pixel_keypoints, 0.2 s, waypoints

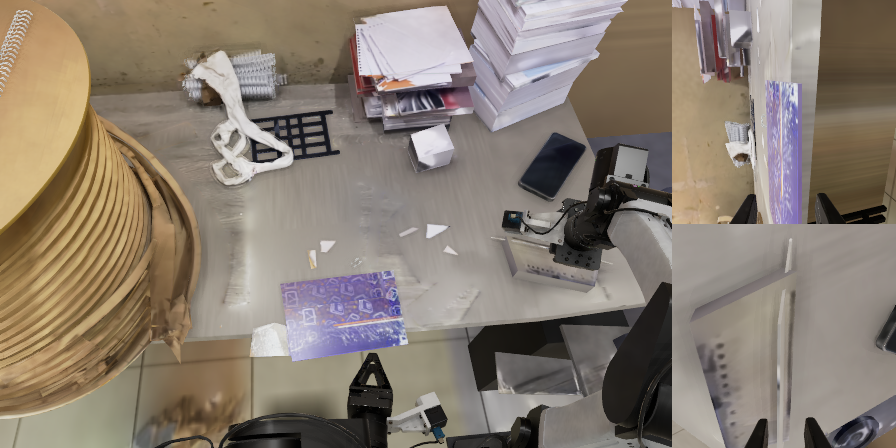R 385 32 795, 11 21 97, 25 -95 18, 23. L 60 234 765, 11 -72 68, 3 69 72, 36. Camera 803, -1 -49 -87

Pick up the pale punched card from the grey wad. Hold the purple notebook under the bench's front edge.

R753506499722543500725511498 L538826519539719505540701506
